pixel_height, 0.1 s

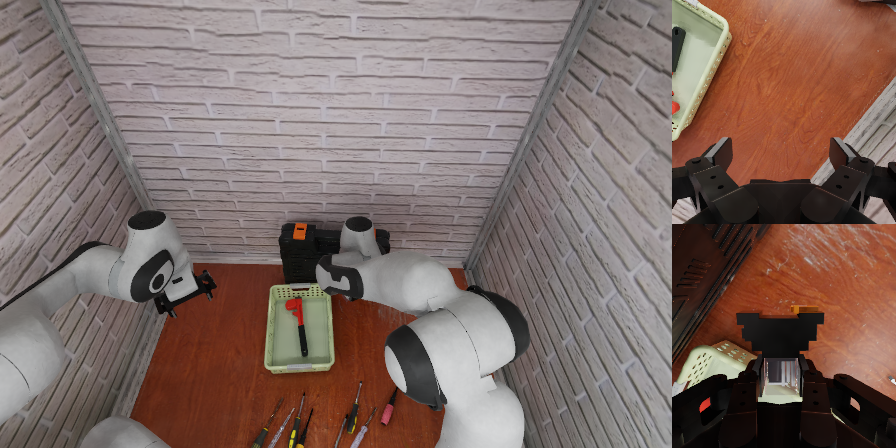R 58 990 634, -3 100 1, 56 2 -83, 26. L -370 843 497, 0 100 0, -83 0 -56, 85. Camera 1157, 1 73 69, 100 -1 0

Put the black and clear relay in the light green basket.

R337289170499514496474 L192306314500500500500
